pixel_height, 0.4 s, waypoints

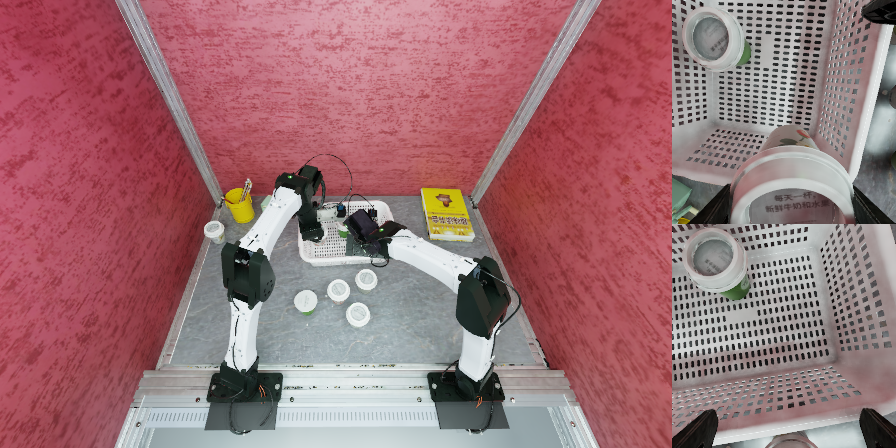R 111 749 503, 4 85 53, 100 1 -8, 93. L -60 709 541, 20 97 15, 16 12 -98, 71. Camera 891, 1 78 63, 100 -1 0

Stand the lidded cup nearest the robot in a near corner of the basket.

R370262152496547500501 L318237125495502501496
